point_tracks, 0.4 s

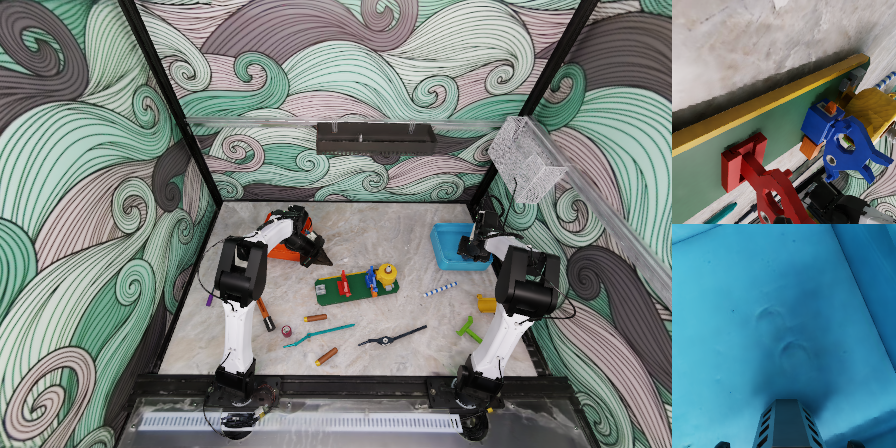R 496 105 1025, 19 25 95, 92 29 -27, 54. L -22 133 930, 73 57 38, 68 -68 -29, 0. Camera 887, 1 -65 -76
0: (478.1, 246.4, 0.911)
1: (458.4, 249.0, 1.035)
2: (479.0, 255.3, 1.015)
10: (302.0, 244.0, 0.884)
11: (331.5, 261.2, 0.927)
12: (327.6, 264.9, 0.933)

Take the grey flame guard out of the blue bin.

0: (478.7, 245.7, 0.908)
1: (459.3, 248.0, 1.032)
2: (479.8, 254.3, 1.012)
